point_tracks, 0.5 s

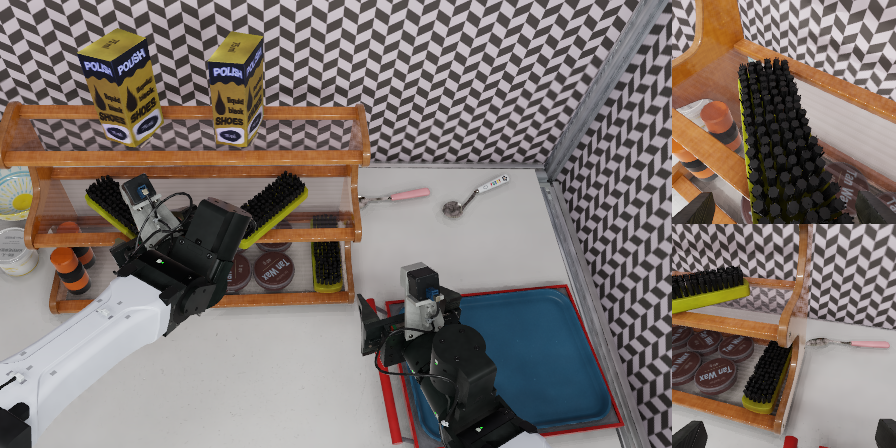R 80 98 800, -34 -62 71, 94 -23 25, 92. L -269 10 817, -60 -35 72, 78 -48 40, 78. Camera 895, 9 -55 -83
0: (432.2, 361.5, 0.715)
1: (355.9, 304.3, 0.786)
2: (429.2, 283.8, 0.814)
10: (181.5, 264.4, 0.730)
11: (178.4, 214.3, 0.837)
12: (115.8, 248.1, 0.797)

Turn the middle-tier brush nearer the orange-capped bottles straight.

0: (432.2, 361.6, 0.715)
1: (355.8, 304.4, 0.786)
2: (429.2, 283.9, 0.814)
10: (182.8, 262.1, 0.742)
11: (177.1, 215.7, 0.848)
12: (123.0, 243.8, 0.813)
